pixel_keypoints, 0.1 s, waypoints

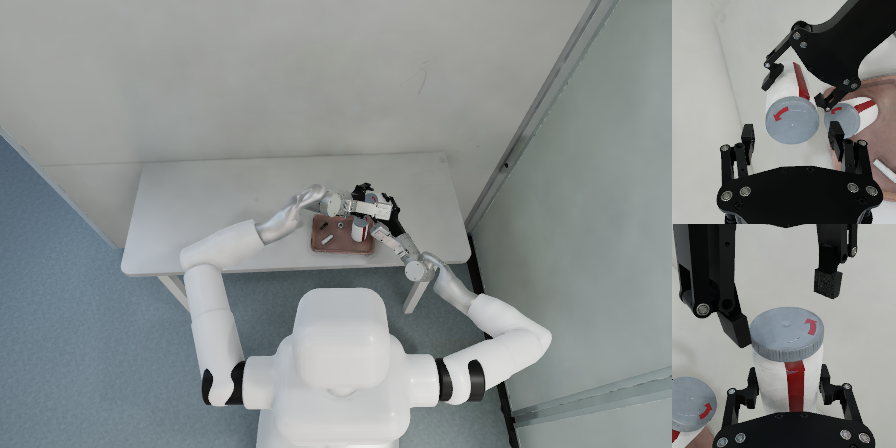R 137 -66 1290, -42 -80 42, 68 -59 -44, 52. L 92 -69 1221, 52 -4 85, -19 97 17, 66. Camera 1257, 2 -51 -86

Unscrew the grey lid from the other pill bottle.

R561515500539473493546465507 L513466510528489510535443509
